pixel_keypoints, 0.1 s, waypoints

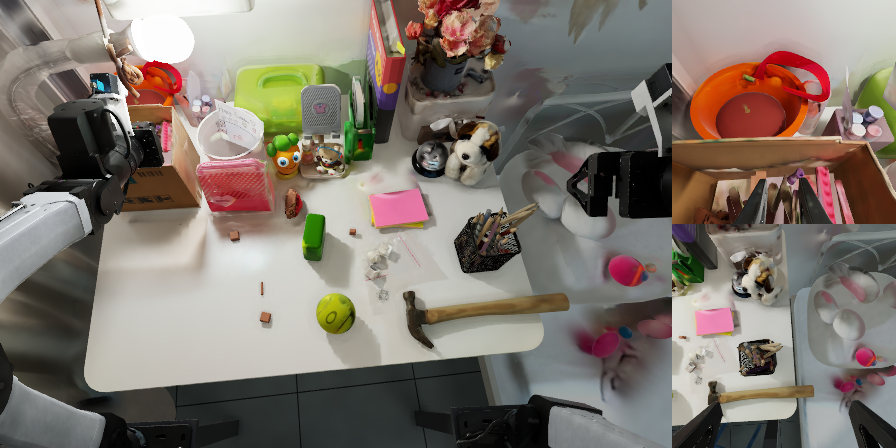R 332 -48 479, -4 -9 99, 100 -3 3, 95. L -338 -168 706, -6 -58 82, 100 -5 4, 24. Camera 721, 2 -41 -91

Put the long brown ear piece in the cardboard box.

R865439500 L272393458311331447280333444
